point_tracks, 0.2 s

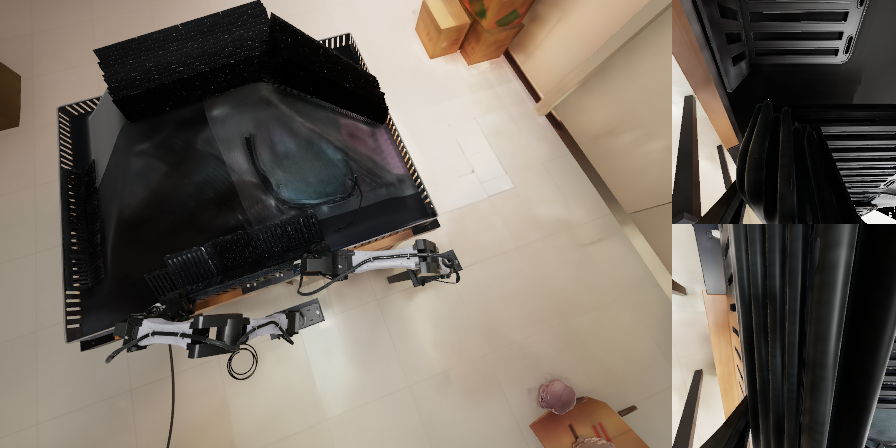R -71 107 940, -36 -18 92, -28 -91 -29, 49. L -535 258 897, 0 -32 95, -26 -92 -31, 51. Camera 1072, 0 -28 -96
0: (327.6, 261.9, 0.830)
1: (320.1, 259.6, 0.950)
2: (314.7, 243.8, 0.930)
10: (168.8, 316.9, 0.783)
11: (185.6, 286.5, 0.886)
12: (194.2, 302.6, 0.908)

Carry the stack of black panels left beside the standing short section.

0: (328.5, 260.7, 0.834)
1: (320.2, 251.0, 0.947)
2: (318.1, 245.0, 0.938)
10: (169.9, 315.9, 0.784)
11: (188.8, 288.7, 0.889)
12: (192.9, 295.6, 0.900)
